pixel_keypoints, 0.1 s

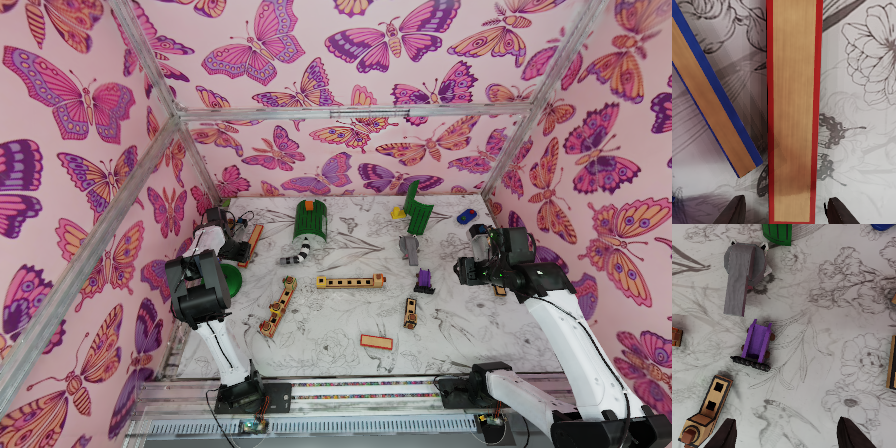R 358 119 757, -5 7 100, 99 -8 6, 57. L -339 115 996, 5 37 93, 98 14 -11, 48. Camera 888, -1 -62 -78

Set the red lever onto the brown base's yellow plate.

R658572500616567499645563500 L396536522417553518402550518
